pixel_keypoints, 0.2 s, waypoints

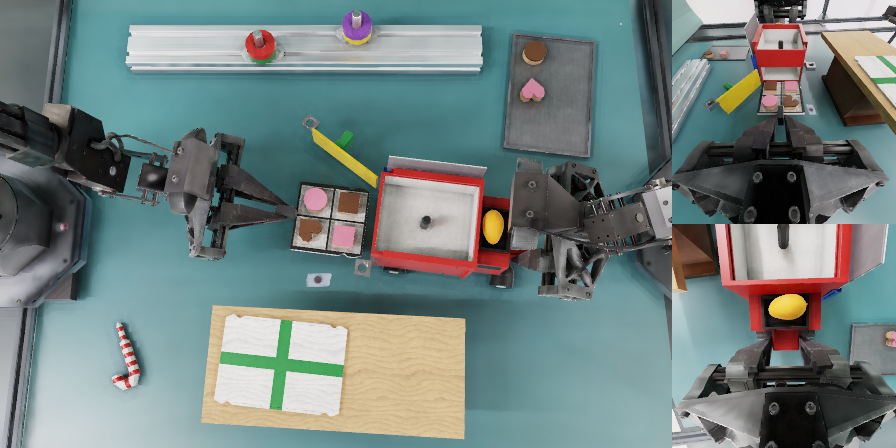R 231 22 753, -36 16 92, 14 -97 22, 40. L -72 -17 767, 92 20 34, -13 97 -22, 9. Camera 796, -4 -23 -97

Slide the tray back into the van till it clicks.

R755506499681554501684502497 L350450499444491501446469498
